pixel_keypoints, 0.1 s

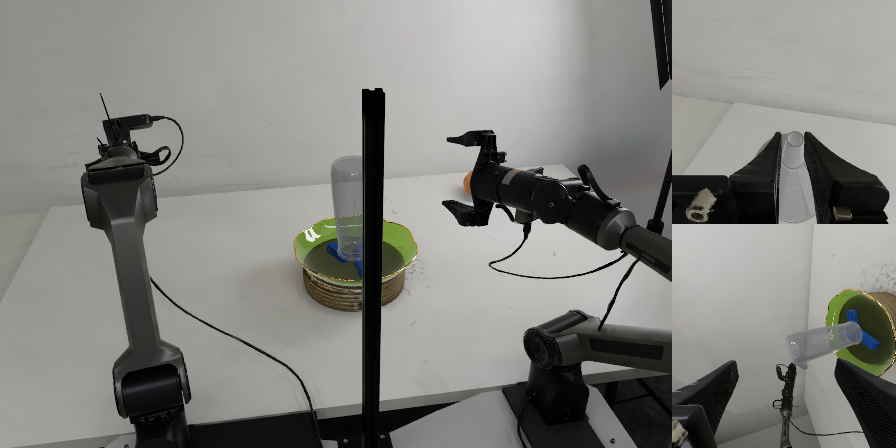R 196 -86 1032, -51 -24 82, -2 96 27, 100. L -455 -128 1337, -30 -4 95, 94 -19 28, 21. Camera 747, -2 -87 -50

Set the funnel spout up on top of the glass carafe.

R670444500620372500614473499 L304383491313388491300391495
